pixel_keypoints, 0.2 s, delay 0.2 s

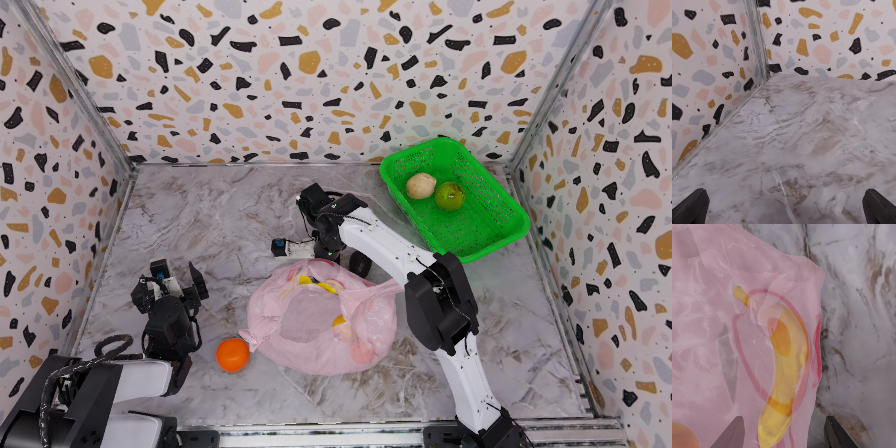R -45 107 942, -27 54 80, 1 -82 57, 50. L -367 109 889, -39 -65 65, 92 -26 29, 94. Camera 924, 1 -56 -83

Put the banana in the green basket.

R485552560472606555473567553 L341639500
